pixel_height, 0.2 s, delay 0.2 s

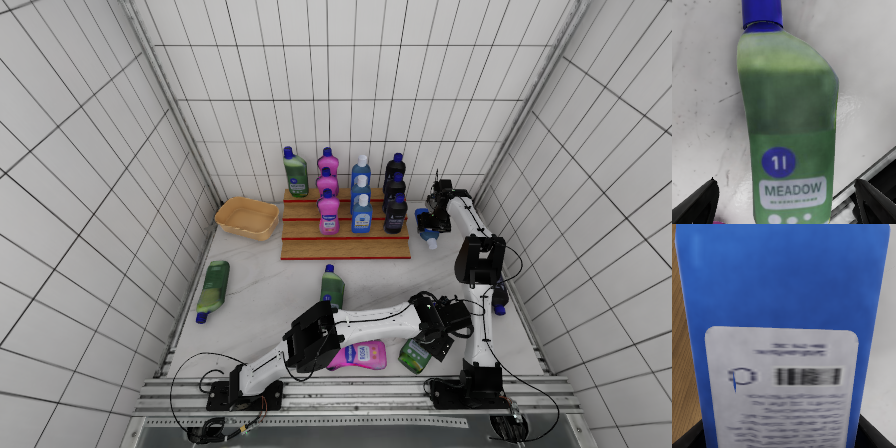R 362 841 674, -5 97 24, 100 5 0, 72. L 249 811 253, 22 96 19, 75 -5 -66, 90. Camera 889, 0 76 64, 100 1 0

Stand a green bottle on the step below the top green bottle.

R446220138511498515485 L424339076500500500501
